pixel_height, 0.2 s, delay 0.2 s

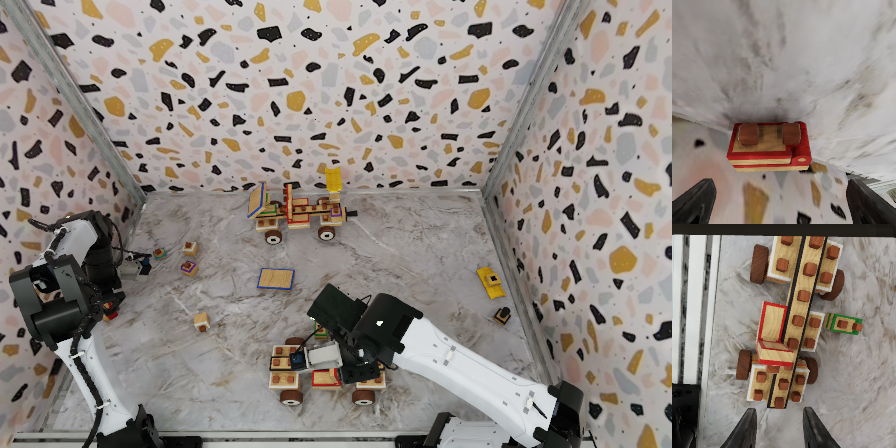R -3 720 251, -21 97 14, -20 -18 96, 34. L -626 847 459, -28 92 -27, 63 -3 -78, 90. Camera 907, -2 77 63, 100 3 0

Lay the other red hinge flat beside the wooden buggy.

R346360187500500500501 L105305029504501503501
